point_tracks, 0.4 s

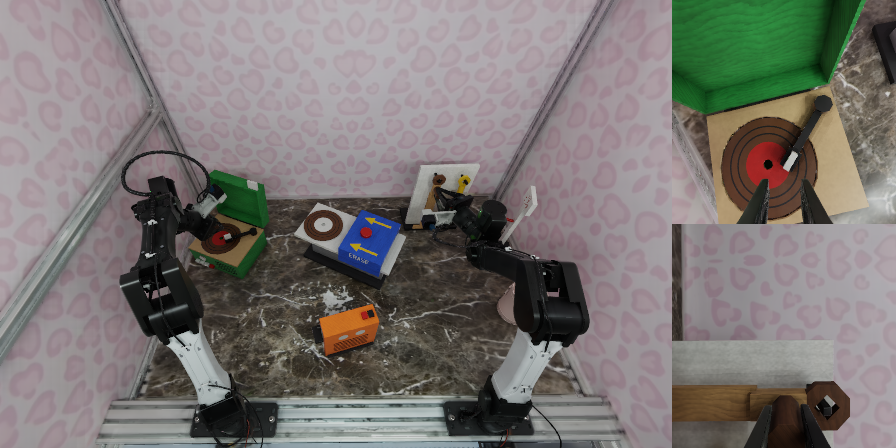R 308 -90 925, -45 -68 58, 1 -65 -76, 20. L -355 4 921, 31 11 94, 81 49 -32, 23. Camera 887, 0 -64 -77
0: (467.1, 220.9, 0.855)
1: (437.4, 198.7, 0.940)
2: (440.9, 189.0, 0.909)
10: (186.0, 220.8, 0.808)
11: (222.0, 229.1, 0.914)
12: (212.1, 221.9, 0.928)

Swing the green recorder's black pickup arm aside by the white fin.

0: (467.1, 220.9, 0.855)
1: (437.9, 197.3, 0.935)
2: (440.3, 190.6, 0.914)
10: (181.4, 224.4, 0.821)
11: (220.6, 233.7, 0.918)
12: (212.8, 225.8, 0.937)
